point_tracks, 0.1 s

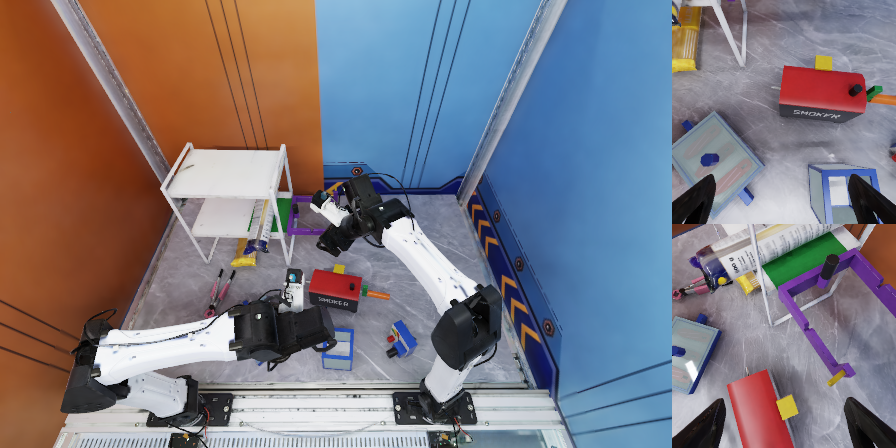R -17 27 793, -55 20 81, 54 -66 52, 85. L -87 206 710, 9 -5 99, 99 6 -9, 97. Camera 879, -1 -64 -76
0: (356.8, 225.2, 0.696)
1: (318.6, 247.7, 0.766)
2: (340.3, 221.2, 0.821)
10: (286.9, 330.3, 0.591)
11: (323.8, 312.1, 0.705)
12: (275.8, 307.9, 0.715)

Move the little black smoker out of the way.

0: (360.6, 227.4, 0.696)
1: (325.0, 253.6, 0.767)
2: (344.5, 224.8, 0.822)
10: (297.4, 342.9, 0.590)
11: (330.6, 326.8, 0.707)
12: (282.2, 322.5, 0.713)
